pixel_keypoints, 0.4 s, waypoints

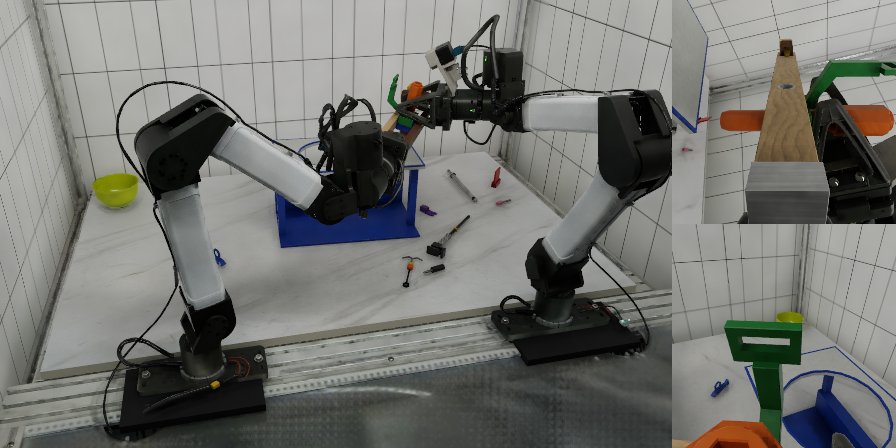R 132 -227 1152, -97 -6 25, 25 -52 82, 42. L 107 -143 1082, 36 -50 79, 18 -79 -59, 24. Camera 685, 0 -87 -49

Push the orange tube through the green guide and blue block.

R634322499566331496572313500 L535432511553385523550400509
